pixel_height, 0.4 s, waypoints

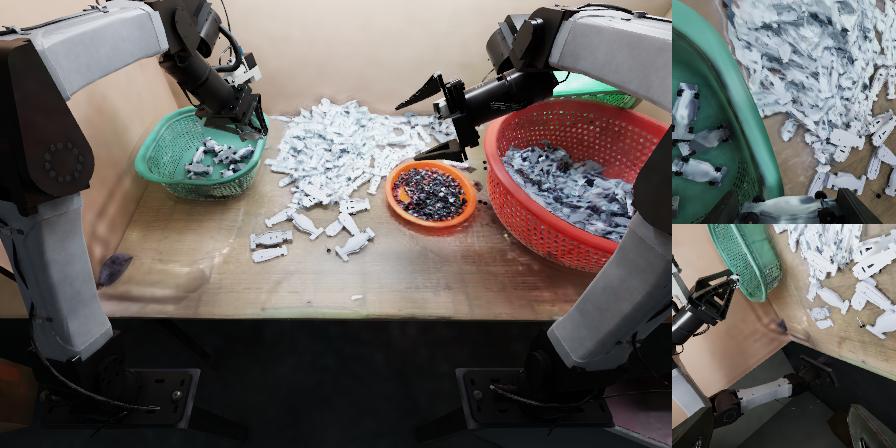R 124 326 434, -87 49 2, 43 78 -45, 86. L -170 400 539, 39 89 23, 88 -28 -38, 62. Camera 549, 0 80 60, 100 0 0

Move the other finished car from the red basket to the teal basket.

R414132219501500498501 L205129116497464536493
